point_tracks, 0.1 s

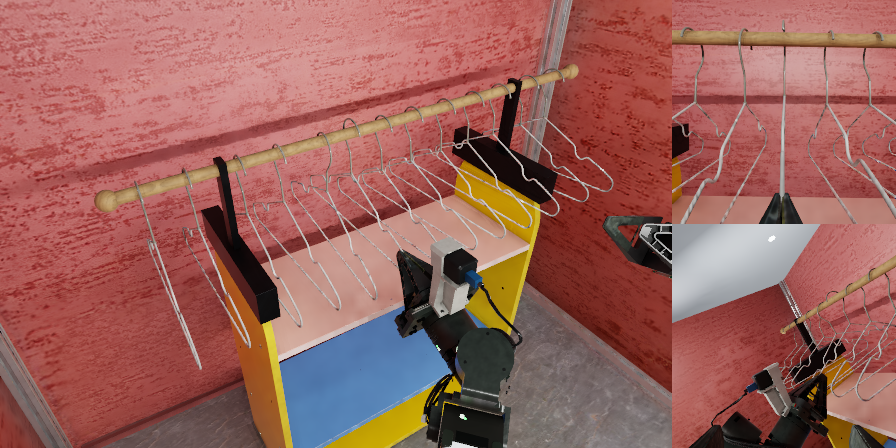R 361 6 610, -93 -36 -10, -5 -13 99, 69. L 92 48 673, -47 -76 45, 87 -32 37, 2. Camera 952, -3 -82 -57
0: (713.7, 263.6, 0.621)
1: (655.1, 234.4, 0.566)
2: (608.6, 224.1, 0.654)
10: (455.1, 335.4, 0.618)
11: (410.3, 256.3, 0.677)
12: (397.0, 262.0, 0.668)

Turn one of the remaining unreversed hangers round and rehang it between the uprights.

0: (713.7, 263.7, 0.621)
1: (655.3, 234.4, 0.565)
2: (608.5, 224.0, 0.654)
10: (455.1, 335.8, 0.621)
11: (409.2, 258.0, 0.680)
12: (397.1, 263.2, 0.672)
